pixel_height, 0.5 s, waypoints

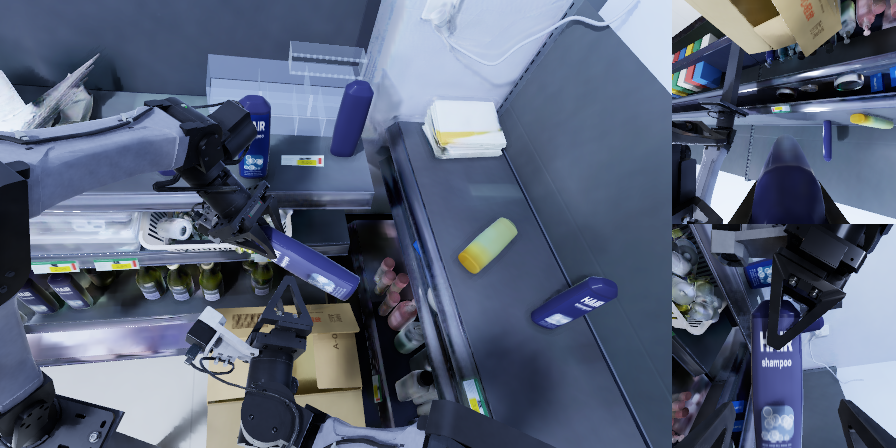R 24 533 223, 4 2 100, 17 -98 1, 77. L 7 540 313, 71 62 -34, 38 7 92, 34. Camera 698, 16 82 55, 98 -20 0

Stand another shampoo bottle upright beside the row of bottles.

R281296165 L274243163502500500466
